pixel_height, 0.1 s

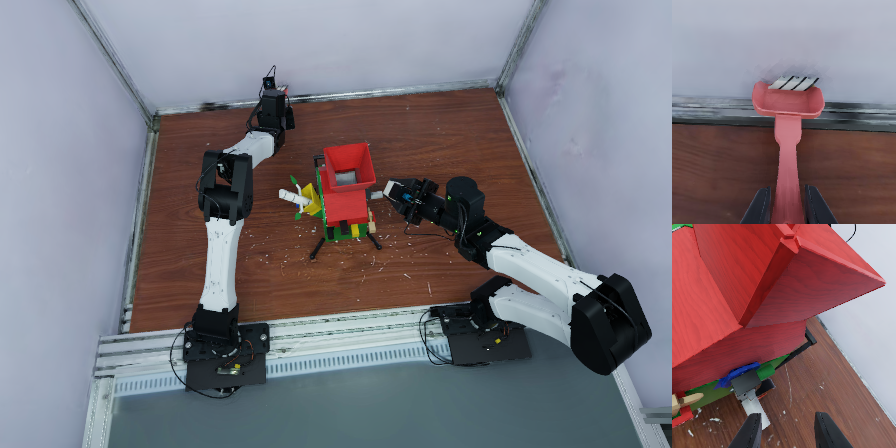R 114 752 480, -72 27 63, 43 -54 72, 29. L -196 871 839, -10 49 87, 99 -1 13, 18. Camera 936, -2 89 46, 100 2 0

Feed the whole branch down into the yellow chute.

R392189184500500500499 L277111066500500500482
